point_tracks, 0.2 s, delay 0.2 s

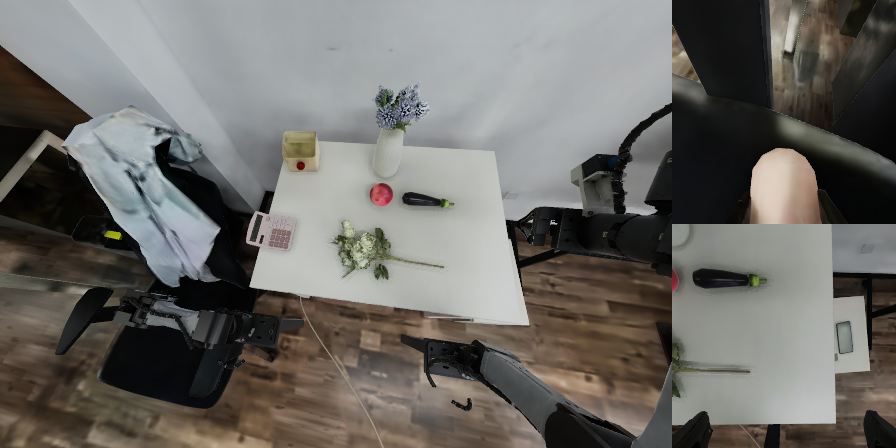R 397 5 425, 13 -9 99, 99 10 -12, 93. L -841 354 1028, -82 15 55, -1 -97 26, 37. Camera 741, -7 -39 -92
0: (622.2, 235.6, 0.306)
1: (517.8, 223.9, 0.432)
2: (584.9, 229.8, 0.418)
10: (158.5, 304.2, 0.962)
11: (149.1, 296.5, 1.035)
12: (146.6, 310.0, 1.021)

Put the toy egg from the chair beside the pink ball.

0: (622.0, 235.5, 0.307)
1: (517.7, 223.8, 0.432)
2: (584.9, 229.7, 0.418)
10: (160.7, 303.9, 0.947)
11: (150.6, 300.6, 1.017)
12: (149.7, 305.4, 1.012)
